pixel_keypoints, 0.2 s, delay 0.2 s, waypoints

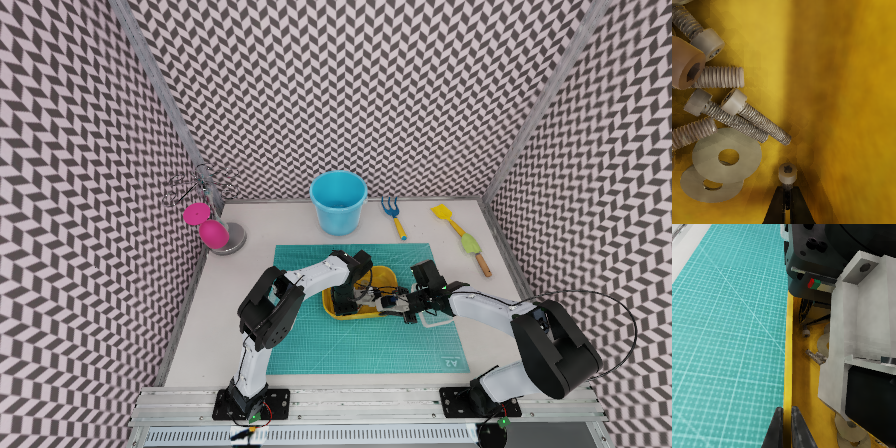R 141 269 834, -78 41 47, -15 -85 50, 7. L 27 283 879, 3 74 68, 15 67 -73, 5. Camera 882, -2 -63 -78

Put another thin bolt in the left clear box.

R582615501546635503545627498 L508588442509626451508619443
